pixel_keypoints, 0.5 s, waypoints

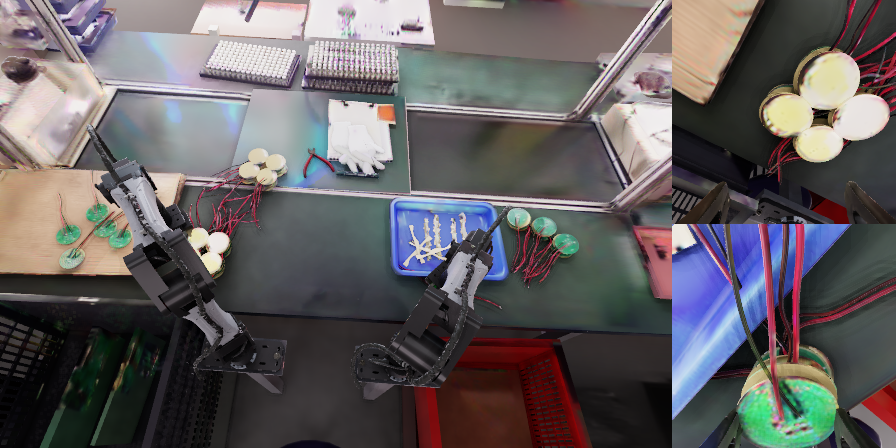R 281 181 960, 3 45 90, 65 67 -35, 61. L -405 41 910, -1 51 86, 84 -46 28, 75. Camera 964, 2 -50 -87

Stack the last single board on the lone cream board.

R618580499593582502621621496 L319487500358510501319539499
